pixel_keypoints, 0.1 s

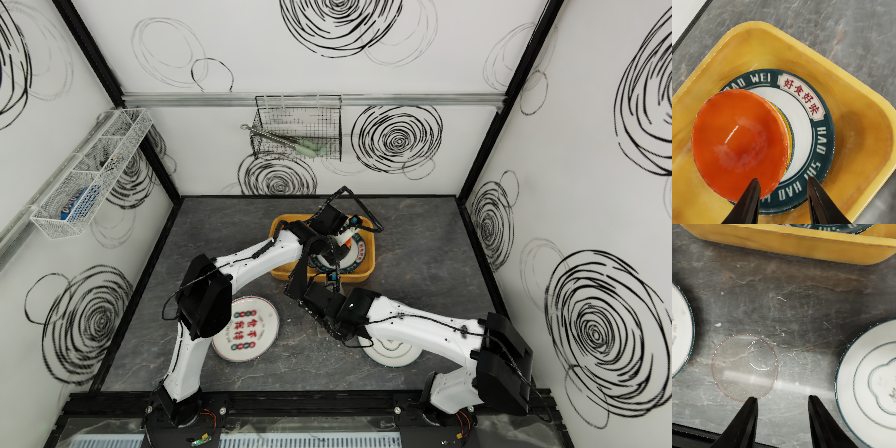R -7 247 784, -15 28 95, 98 -7 18, 41. L 6 75 928, 31 17 94, 62 71 -33, 34. Camera 883, 1 -65 -76

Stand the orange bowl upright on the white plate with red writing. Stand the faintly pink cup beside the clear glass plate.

R504645510488645511507641507 L489527496509543495497521498
